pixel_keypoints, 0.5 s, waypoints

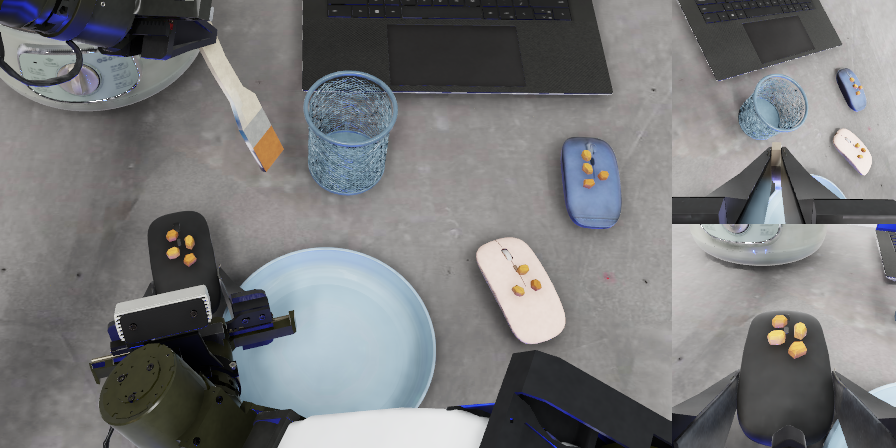R -131 56 739, -22 -58 78, 97 -21 12, 56. L -103 -144 638, 59 3 80, 79 17 -59, 4. Camera 727, 3 -51 -86

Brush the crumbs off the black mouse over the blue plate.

R471768484379648470447602480 L235178498377234501359232497
